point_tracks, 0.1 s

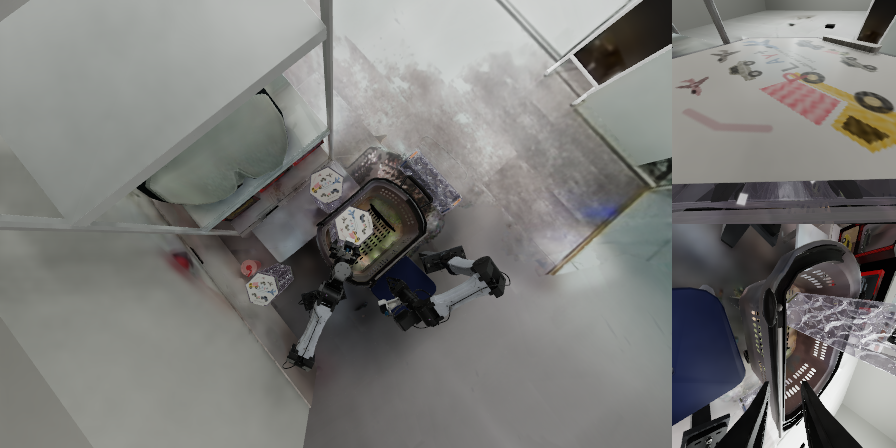R 235 246 1088, -44 -43 79, -48 -63 -61, 34. L 48 63 1040, 26 -83 50, 95 32 4, 72. Camera 1449, 0 -5 -100
0: (409.2, 299.7, 0.994)
1: (392.7, 284.2, 1.105)
2: (388.3, 278.1, 1.072)
10: (340.5, 266.0, 0.980)
11: (358.3, 242.9, 1.042)
12: (337.1, 235.9, 1.038)

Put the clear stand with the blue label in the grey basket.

10: (340.3, 265.2, 0.996)
11: (353.7, 241.0, 1.054)
12: (342.2, 236.9, 1.052)
